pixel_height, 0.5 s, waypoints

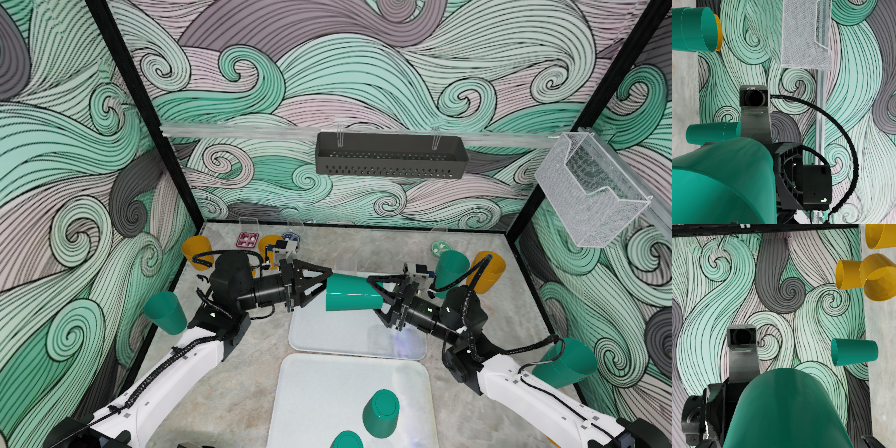R 81 584 365, -86 3 51, 2 100 -2, 64. L -16 543 366, 96 4 28, 5 -100 0, 35. Camera 852, 1 72 69, 100 -1 0

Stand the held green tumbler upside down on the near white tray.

R396311257491504434459 L258280297506467546501
